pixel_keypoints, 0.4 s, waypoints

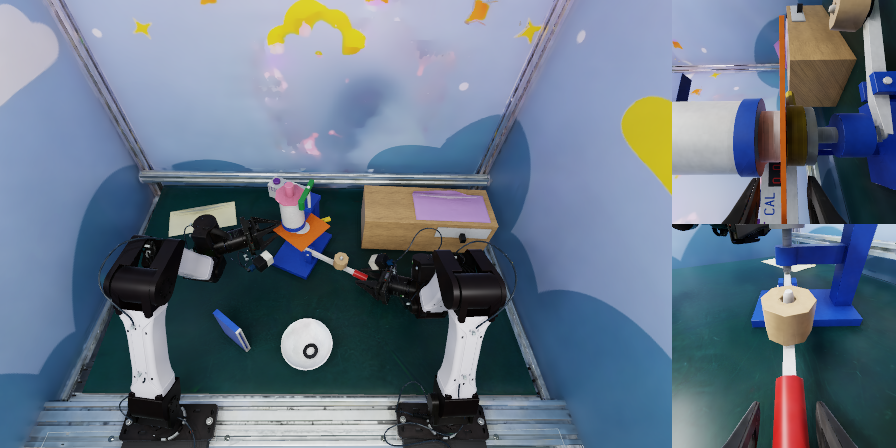R 78 155 962, -89 -15 43, 41 -68 60, 41. L -166 11 927, 92 -29 26, -2 63 78, 34. Camera 880, 2 -63 -77

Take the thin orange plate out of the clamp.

R566594501525586509528572491 L399526501441510487441503515
